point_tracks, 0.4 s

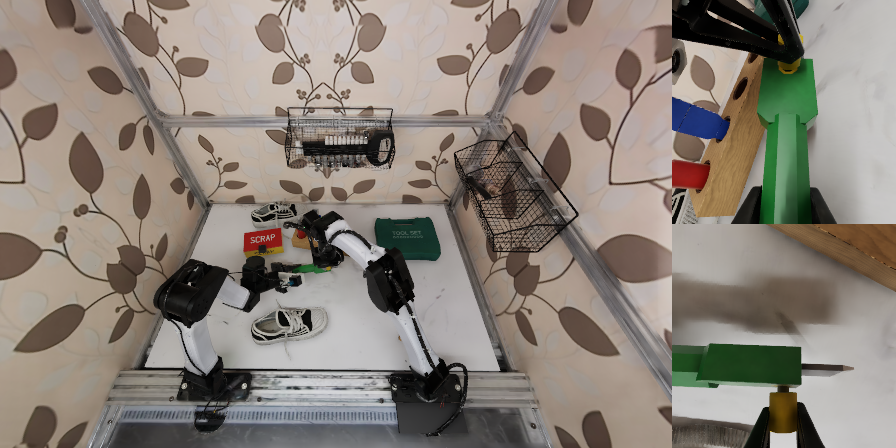R -28 151 951, -1 61 79, 98 -15 13, 17. L -137 170 974, 74 -19 64, 15 98 10, 28. Camera 912, -1 -63 -77
0: (327.3, 248.4, 0.855)
1: (322.9, 267.4, 0.948)
2: (333.1, 265.6, 0.953)
10: (268.7, 281.2, 0.897)
11: (299.6, 276.9, 0.977)
12: (297.4, 264.2, 0.972)

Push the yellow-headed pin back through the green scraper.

0: (327.4, 248.2, 0.859)
1: (325.2, 266.4, 0.953)
2: (330.7, 265.5, 0.956)
10: (268.7, 281.1, 0.897)
11: (298.9, 273.1, 0.975)
12: (298.0, 267.8, 0.973)
